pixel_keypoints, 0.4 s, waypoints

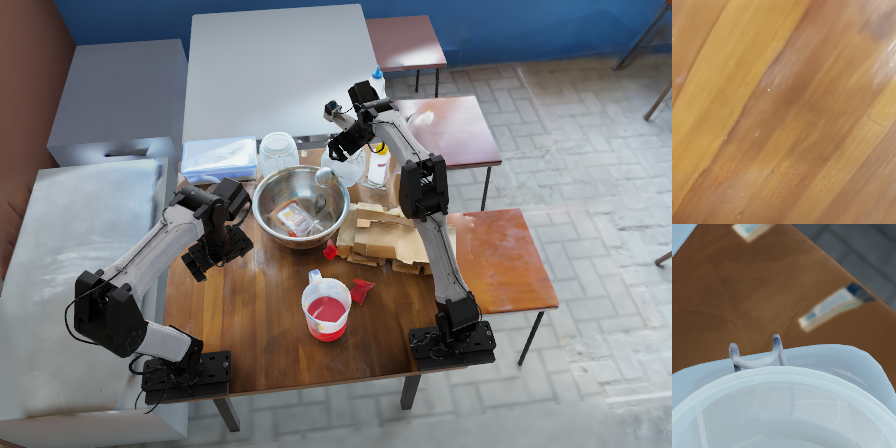R 22 -220 1363, -39 22 89, 66 -61 44, 94. L -257 92 1078, -7 50 86, 78 -51 36, 94. Camera 1111, 0 -56 -83

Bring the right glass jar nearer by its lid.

R528344468494380473519349468 L379523499411540500364582498
